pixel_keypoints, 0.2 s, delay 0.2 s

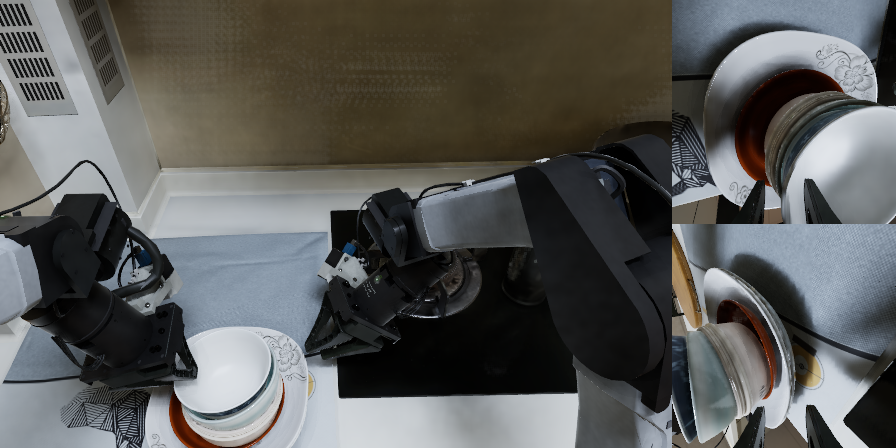R -20 161 594, -70 66 28, 66 44 61, 29. L -182 172 526, 34 61 72, 94 -29 -20, 29. Camera 569, -2 -75 -66

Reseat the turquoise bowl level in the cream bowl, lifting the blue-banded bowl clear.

R552600500472676500498691500 L270648494357710498329721494
